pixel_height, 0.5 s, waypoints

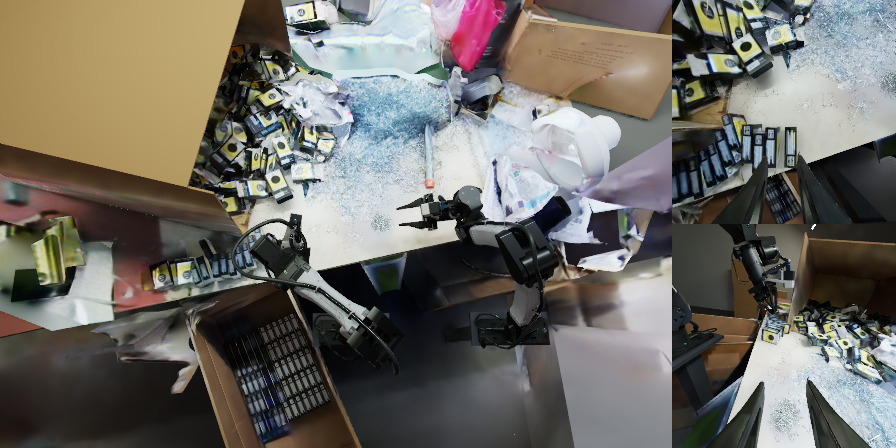R 186 1299 367, -99 3 -12, -12 -17 98, 39. L -120 1297 284, 0 84 54, 99 9 -13, 28. Camera 1437, 0 97 26, 100 0 0

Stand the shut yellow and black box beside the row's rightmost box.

R402216138500500500501 L292244145501501501501
